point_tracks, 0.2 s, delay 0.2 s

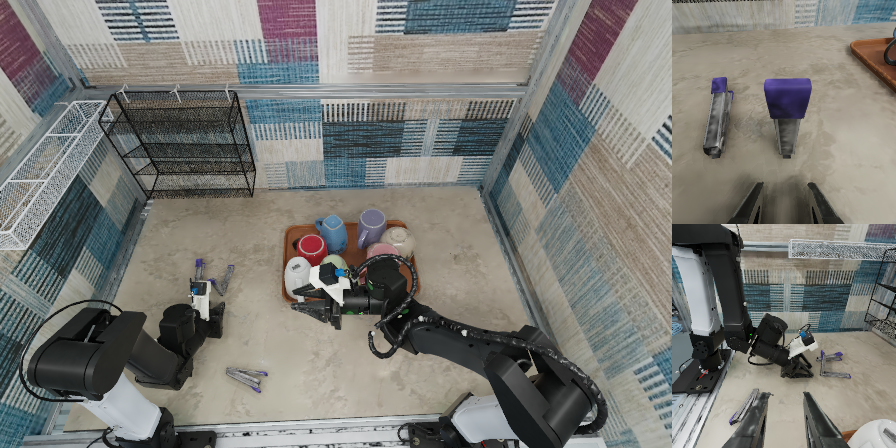R -77 152 724, -99 1 10, 6 -77 64, 27. L -319 215 950, 10 -36 93, 99 8 -8, 35. Camera 883, -2 -64 -77
0: (357.7, 300.0, 0.712)
1: (296.5, 310.4, 0.709)
2: (299.3, 289.1, 0.740)
10: (193.7, 334.7, 0.839)
11: (225.2, 306.4, 0.948)
12: (205.0, 304.5, 0.952)

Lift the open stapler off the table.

0: (357.7, 300.0, 0.712)
1: (296.5, 310.4, 0.709)
2: (299.4, 289.0, 0.740)
10: (195.6, 332.6, 0.845)
11: (226.4, 300.7, 0.948)
12: (206.0, 298.8, 0.953)
